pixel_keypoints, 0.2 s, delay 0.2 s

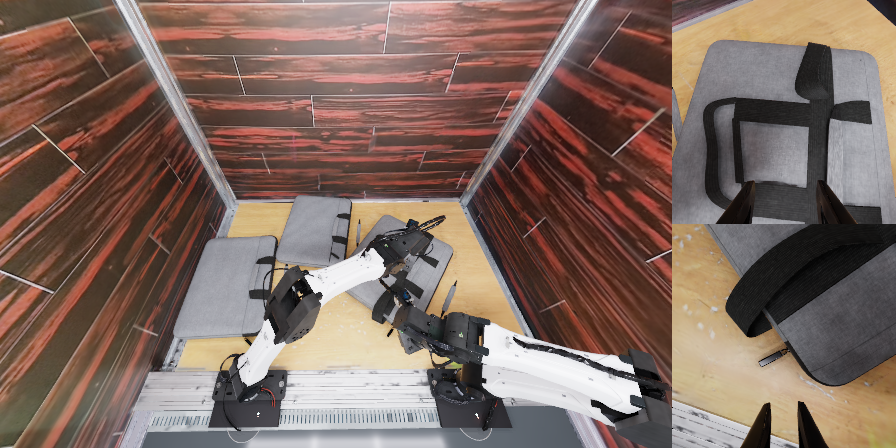R 204 315 653, -15 35 93, 94 -24 24, 21. L 220 96 753, 37 1 93, 85 40 -34, 41. Camera 801, -1 -63 -78

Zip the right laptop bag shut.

R592666489564664489579656492 L555548486574546476554532487
